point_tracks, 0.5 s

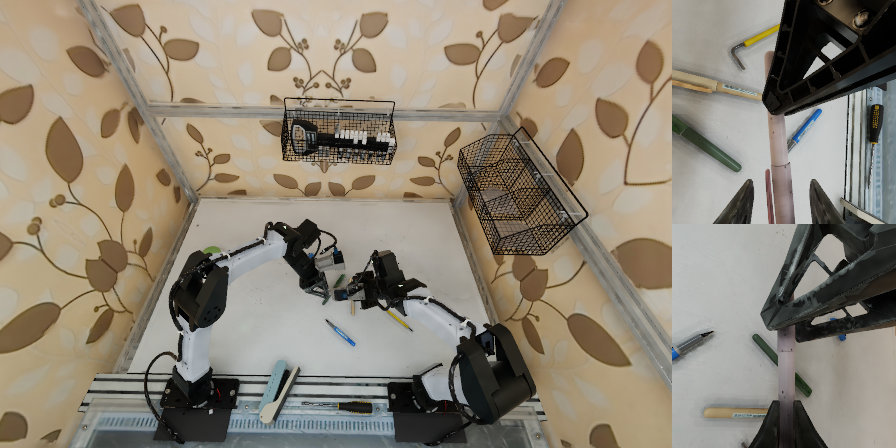R 34 203 857, -67 19 72, -13 -98 14, 10. L -33 206 852, 56 75 36, 10 36 -93, 41. Camera 902, 1 -63 -77
0: (377.5, 289.1, 0.770)
1: (347.9, 295.0, 0.854)
2: (346.5, 285.0, 0.859)
10: (301.7, 263.8, 0.810)
11: (326.0, 297.2, 0.824)
12: (324.6, 285.5, 0.881)

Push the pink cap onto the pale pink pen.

0: (381.6, 291.1, 0.773)
1: (356.2, 292.4, 0.871)
2: (356.6, 285.9, 0.876)
10: (292.8, 256.6, 0.803)
11: (317.6, 294.6, 0.799)
12: (315.0, 276.2, 0.894)
